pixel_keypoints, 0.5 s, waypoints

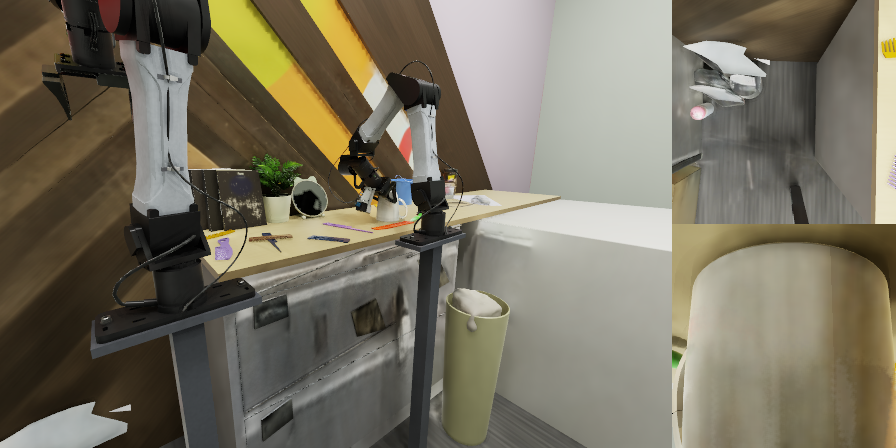R 185 -90 1077, 57 60 56, -60 -15 78, 74. L -433 -203 546, -27 80 54, 78 -15 60, 92. Camera 230, -1 -97 -22

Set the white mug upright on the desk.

R537405507555446517544444488 L258229500
